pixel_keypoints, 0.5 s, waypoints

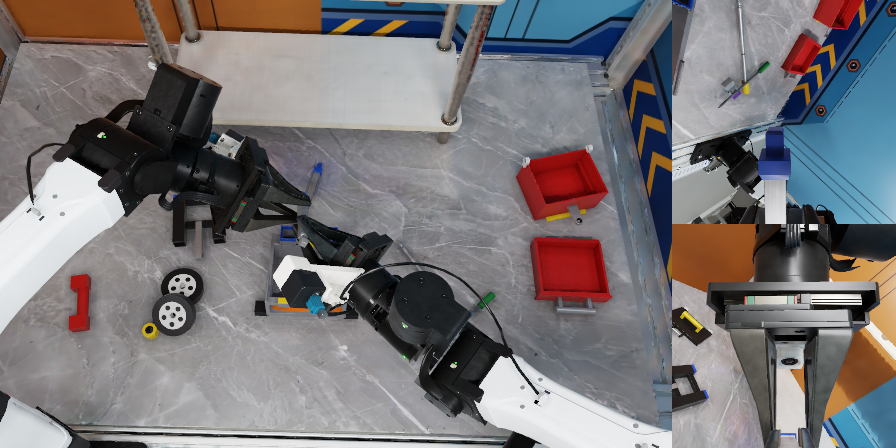R -37 4 693, -70 -65 31, 51 -75 -42, 10. L -48 -20 719, 81 27 52, 52 -74 -42, 23. Camera 890, 2 -43 -90

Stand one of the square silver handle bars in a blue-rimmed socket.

R540622494471519504481501512 L322412476428441475409480486
